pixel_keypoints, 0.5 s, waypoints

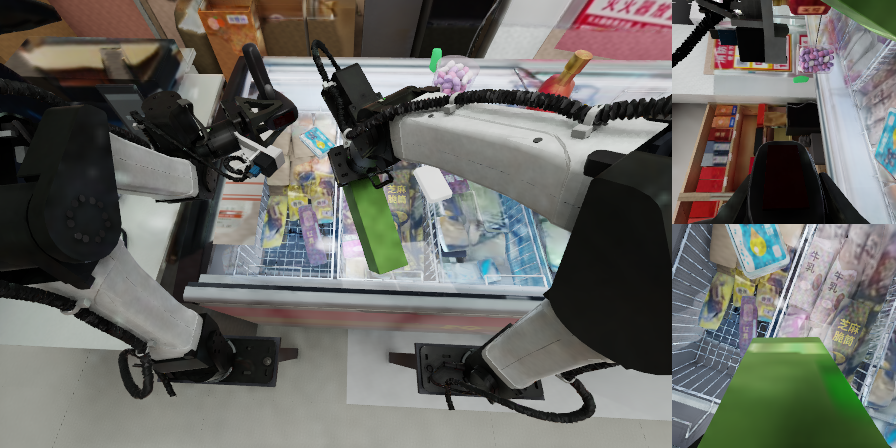R 38 -114 556, -8 1 100, 95 -31 8, 57. L -111 -209 520, 84 -48 25, 1 48 88, 43. Camera 545, -2 -43 -90

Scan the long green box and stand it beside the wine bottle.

R549412295506390308539377308 L385376500445351481441327521
